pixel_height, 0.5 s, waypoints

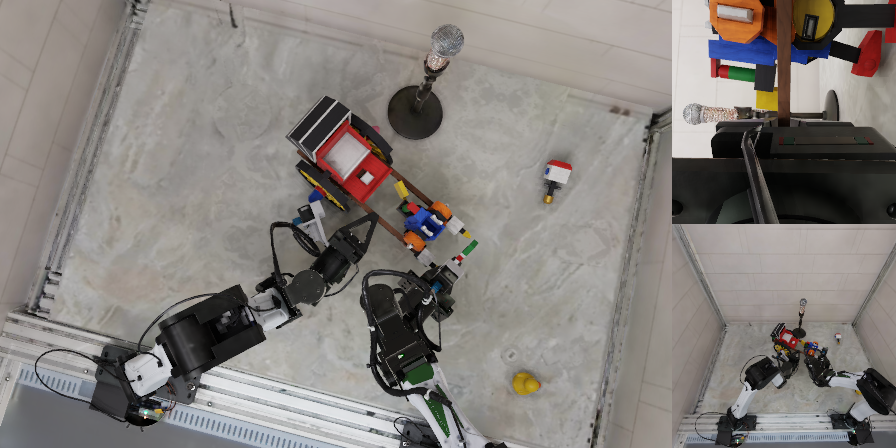R 213 1000 58, 69 24 68, -71 6 70, 9. L 69 1030 145, 67 -1 75, 1 100 0, 10. Camera 1139, 0 99 13, 100 0 0

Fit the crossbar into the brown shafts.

R457267146503494506491 L372220108500501500490
